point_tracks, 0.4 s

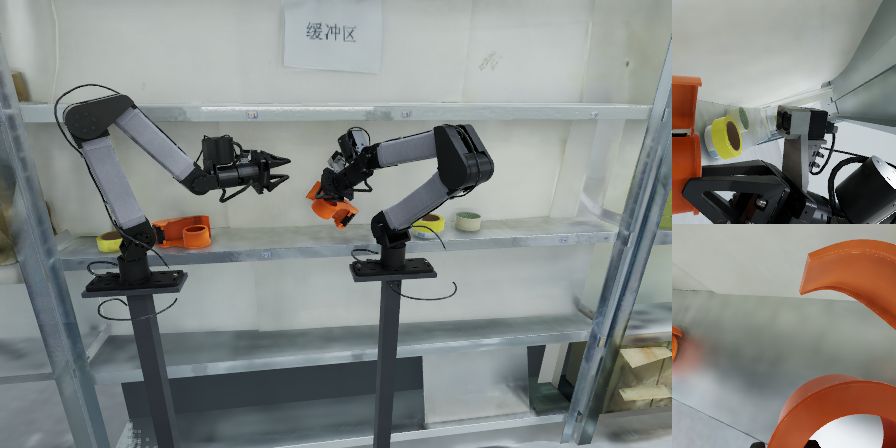R -44 -81 1095, -63 34 70, 78 32 54, 19. L -142 -153 1037, 83 -20 53, 16 -82 -56, 45. Camera 435, 0 -94 -33
0: (347.7, 178.7, 1.012)
1: (315.8, 193.8, 1.085)
2: (326.3, 198.6, 1.106)
10: (243.5, 174.4, 0.974)
11: (285.9, 158.2, 1.019)
12: (283.9, 179.3, 1.055)

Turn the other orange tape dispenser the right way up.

0: (348.4, 171.5, 1.015)
1: (311.4, 177.2, 1.074)
2: (315.1, 182.1, 1.086)
10: (243.5, 174.4, 0.974)
11: (285.9, 158.1, 1.019)
12: (283.8, 179.4, 1.056)
